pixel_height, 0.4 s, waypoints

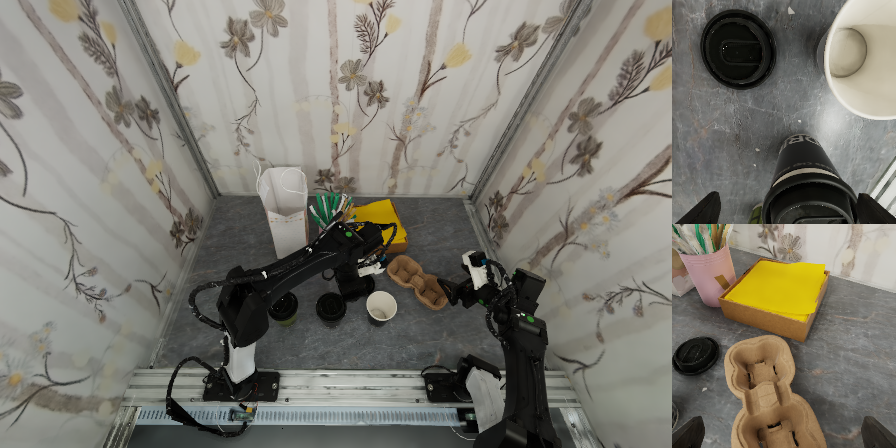R 342 693 380, -45 43 78, 87 1 49, 93. L 44 726 357, 8 100 3, 34 0 -94, 83. Camera 883, 1 78 63, 100 -1 0

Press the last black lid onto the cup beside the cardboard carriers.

R453275190500500500501 L367274069499500501501
